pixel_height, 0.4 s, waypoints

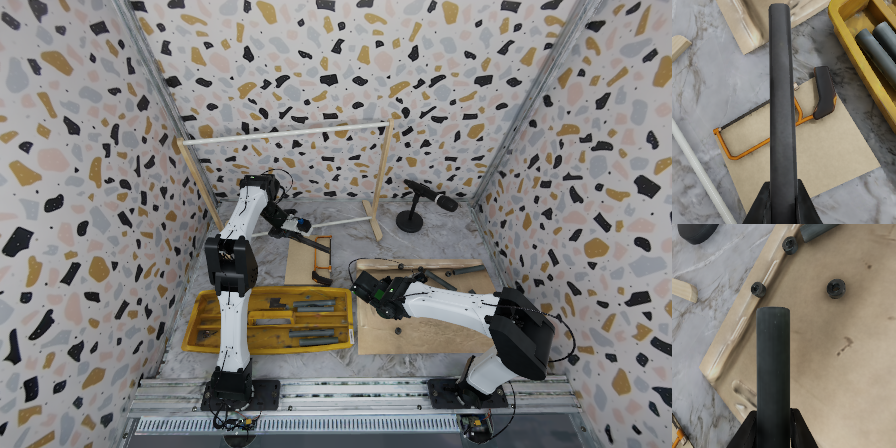R 181 795 393, 25 76 61, 52 42 -74, 19. L -111 737 551, 55 83 -9, -43 19 -88, 14. Camera 894, 1 77 64, 100 -1 0

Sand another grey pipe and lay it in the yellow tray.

R365287124526484513482 L301238157500502500486
